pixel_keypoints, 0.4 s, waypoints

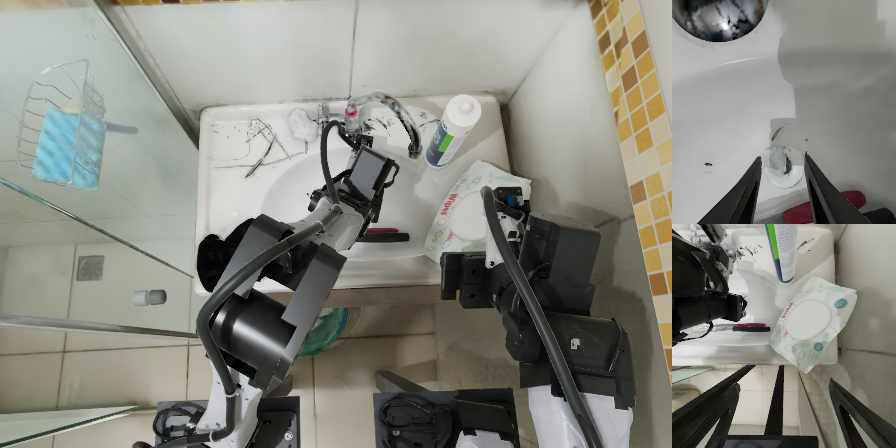R 198 50 615, -3 -24 97, 100 -3 3, 90. L 35 -59 861, 8 -21 97, 98 18 -4, 42. Camera 769, 1 -26 -97

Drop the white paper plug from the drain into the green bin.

R678604500604556500679552500 L514467502531454502500447500
